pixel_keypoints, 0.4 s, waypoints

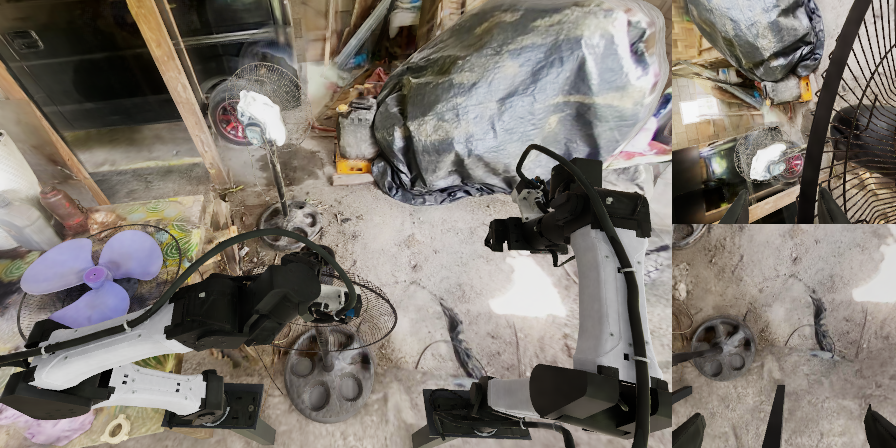R 380 41 636, 3 24 97, 100 4 -4, 92. L -35 75 564, 38 -34 86, -16 89 43, 38. Camera 812, -2 -66 -75

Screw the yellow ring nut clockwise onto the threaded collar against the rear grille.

R710510500647526500699529500 L441642411476603432481560428
